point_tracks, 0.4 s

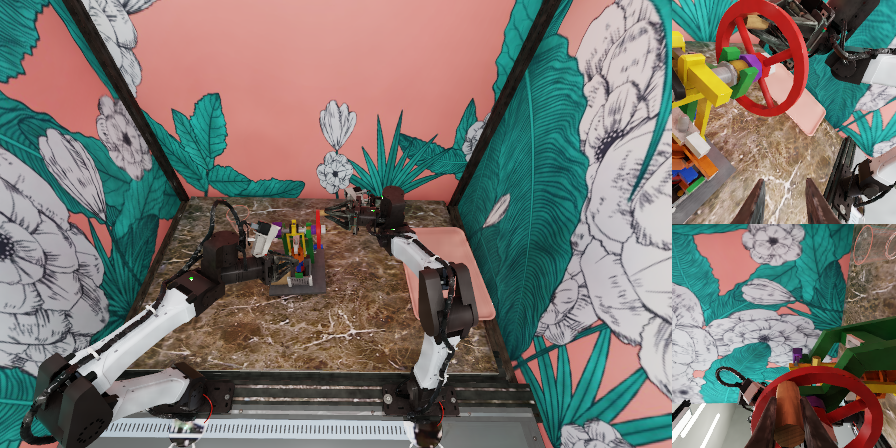R -21 -31 823, -99 -10 7, -1 66 76, 17. L -115 98 754, 85 -9 52, 53 16 -84, 31. Camera 910, 2 -63 -78
0: (370.6, 217.1, 0.815)
1: (328.6, 208.5, 0.809)
2: (328.7, 217.4, 0.837)
10: (245.5, 269.1, 0.691)
11: (295.9, 264.1, 0.733)
12: (288.2, 258.9, 0.775)

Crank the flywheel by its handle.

0: (374.0, 226.1, 0.767)
1: (329.5, 217.1, 0.760)
2: (329.4, 225.4, 0.788)
10: (245.5, 269.2, 0.691)
11: (295.8, 264.0, 0.733)
12: (288.2, 259.0, 0.774)
